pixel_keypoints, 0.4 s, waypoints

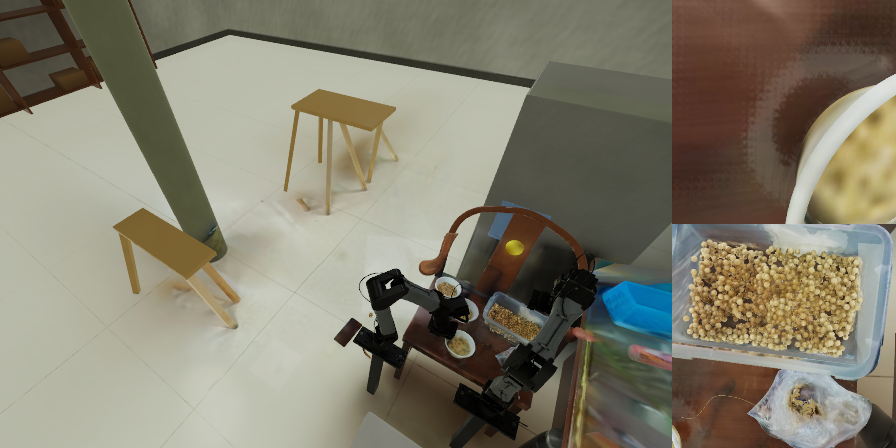R 713 295 1092, 22 41 89, 85 36 -38, 92. L 438 453 1302, 31 71 63, 80 17 -57, 39. Camera 1265, 0 -74 -67

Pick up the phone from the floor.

R723620500 L601629475614659470597650477
